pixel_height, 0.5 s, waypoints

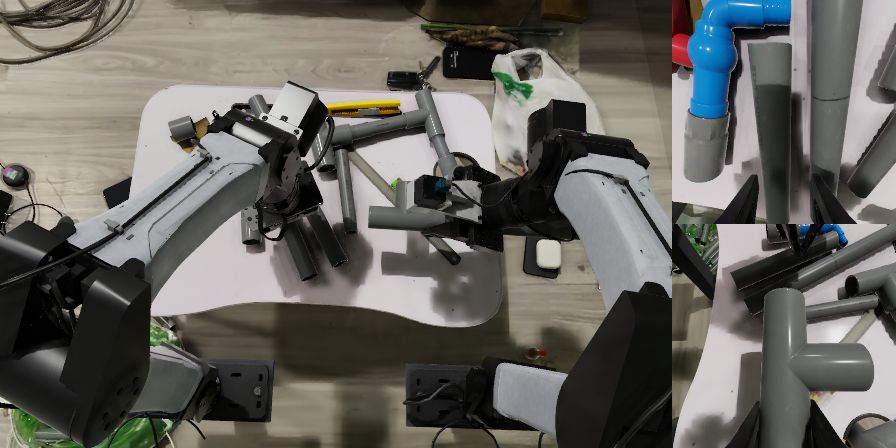R 121 636 177, -66 75 3, 6 1 100, 32. L -82 679 203, 2 100 2, 92 -3 39, 38. Camera 734, -2 96 26, 100 2 0

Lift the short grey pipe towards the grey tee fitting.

R431220098500500500468 L280211050504498507499
